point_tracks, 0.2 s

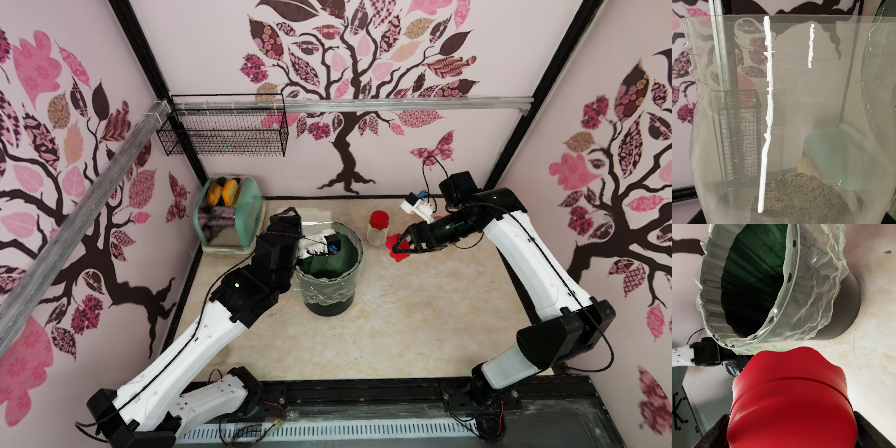R 167 61 710, -73 42 54, 61 5 79, 66. L -102 1 681, 5 -56 83, 4 83 56, 73. Camera 881, 0 -65 -76
0: (448.7, 228.8, 0.645)
1: (395.5, 248.8, 0.676)
2: (410.0, 248.1, 0.744)
10: (283.3, 257.1, 0.582)
11: (295.8, 239.9, 0.707)
12: (291.1, 207.5, 0.656)

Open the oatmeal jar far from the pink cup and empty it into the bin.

0: (451.1, 240.1, 0.662)
1: (406.4, 262.0, 0.722)
2: (415.1, 259.0, 0.755)
10: (283.8, 254.4, 0.575)
11: (287.6, 232.4, 0.691)
12: (290.2, 213.6, 0.663)
